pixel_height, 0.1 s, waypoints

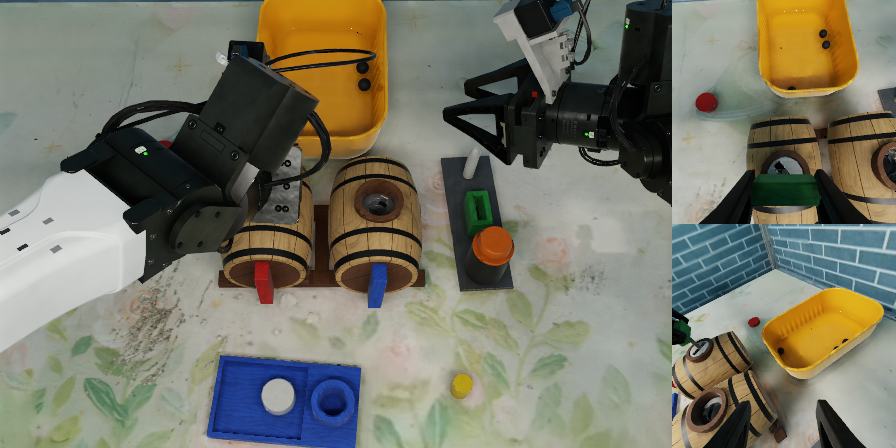R 127 557 427, -84 35 40, 50 23 83, 48. L -77 564 353, 7 77 63, 100 -1 -9, 44. Camera 730, 0 89 46, 100 0 0

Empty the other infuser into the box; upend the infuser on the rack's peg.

R467102173500501500501 L271179158497548503456
